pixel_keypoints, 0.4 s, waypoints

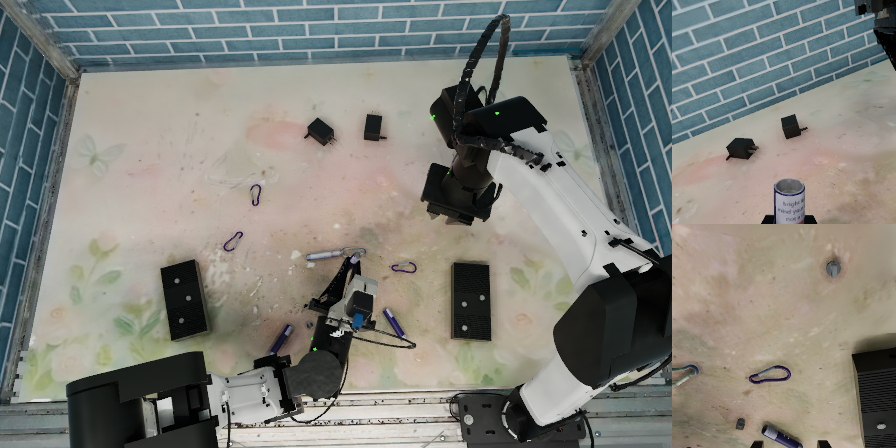R 176 -14 745, -8 41 91, 95 32 -6, 23. L 23 65 699, 26 -90 34, 93 33 17, 12. Camera 828, -2 -34 -94

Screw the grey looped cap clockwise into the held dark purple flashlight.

R631448631602487617628492617 L497680517513569524501564524
